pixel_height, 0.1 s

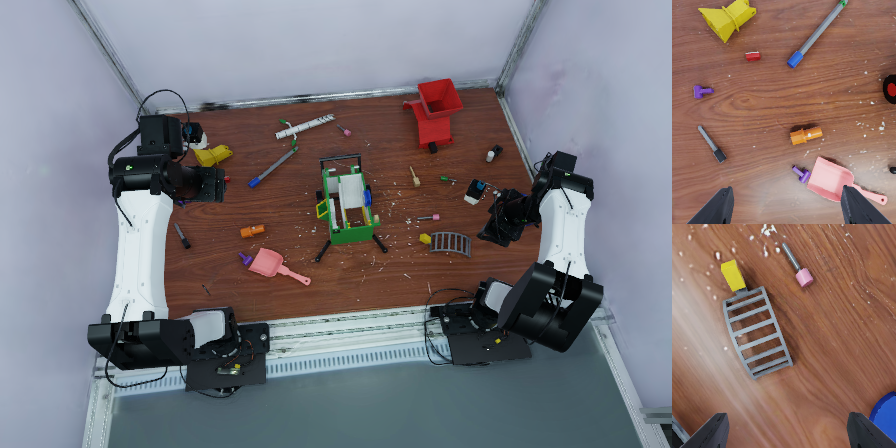R 341 806 416, -32 92 24, 51 -5 86, 67. L -287 677 442, 3 88 48, 100 0 -5, 62. Camera 936, -2 89 46, 100 2 0

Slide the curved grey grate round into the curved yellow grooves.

R486233098497474508503 L207187260500500500499
